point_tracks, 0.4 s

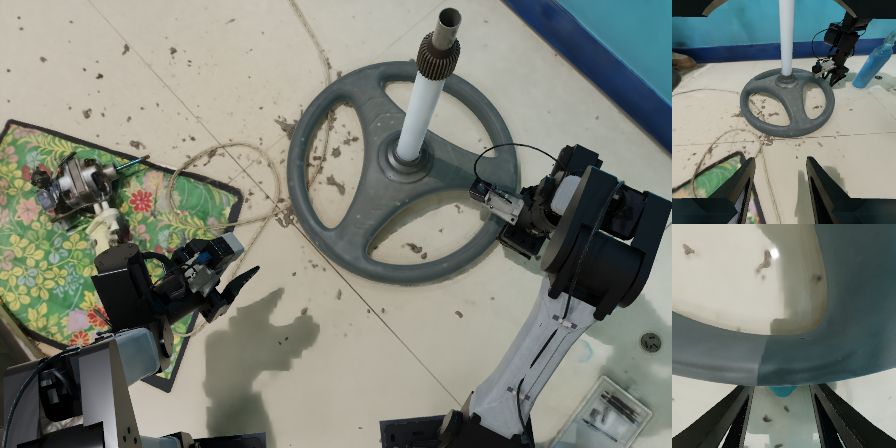R 314 8 1158, -11 16 98, 51 -84 19, 58. L -139 49 954, 68 -45 59, 63 76 -15, 55. Camera 1145, 0 -23 -97
0: (541.7, 217.1, 1.040)
1: (503.3, 247.1, 1.150)
2: (523.5, 210.1, 1.165)
10: (172.9, 299.8, 0.884)
11: (256.3, 277.3, 0.948)
12: (225.1, 238.0, 0.960)

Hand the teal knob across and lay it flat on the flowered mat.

0: (540.8, 217.6, 1.047)
1: (504.5, 244.5, 1.159)
2: (521.0, 213.6, 1.171)
10: (172.9, 299.8, 0.884)
11: (256.6, 277.7, 0.948)
12: (224.8, 237.6, 0.960)
